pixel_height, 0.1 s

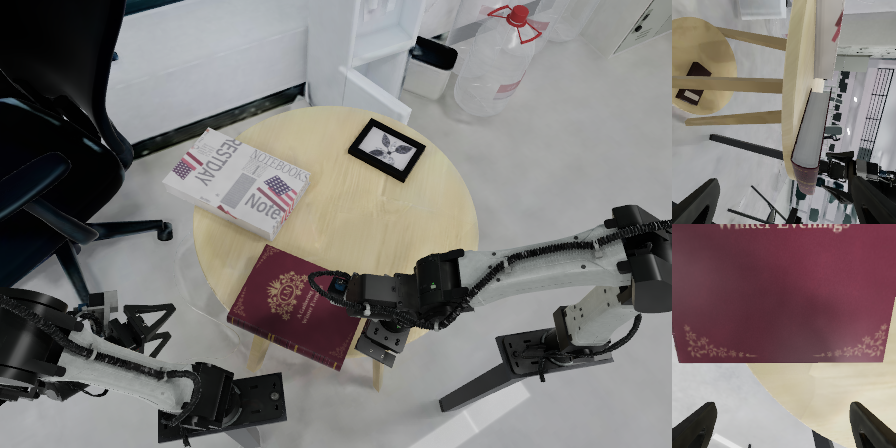R 138 810 245, -20 98 9, 39 -1 92, 94. L -235 854 252, 70 34 63, 24 -94 23, 94. Camera 879, 7 87 48, 100 -8 0

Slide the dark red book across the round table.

R375326066500500499500 L166324025500500500500
